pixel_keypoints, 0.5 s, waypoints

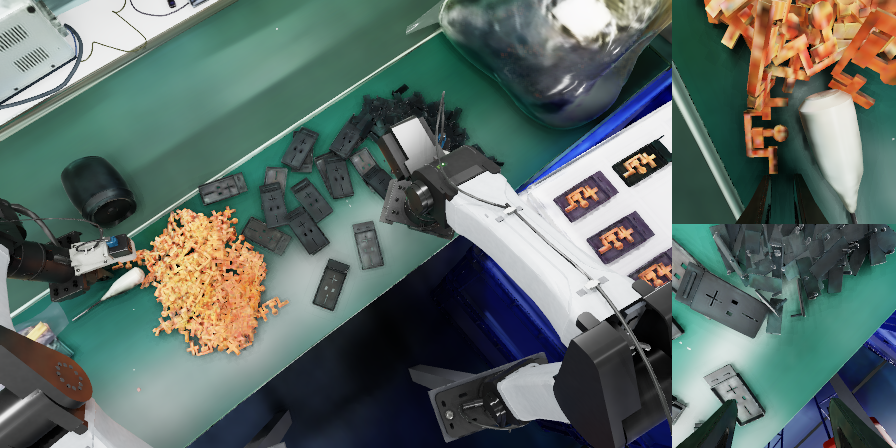R 134 -15 724, 5 12 99, 96 26 -8, 67. L -414 86 773, 27 22 94, 31 90 -30, 18. Camera 779, 0 -28 -96

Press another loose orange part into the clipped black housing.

R590470501553477501606497501 L211548487273579488270545490
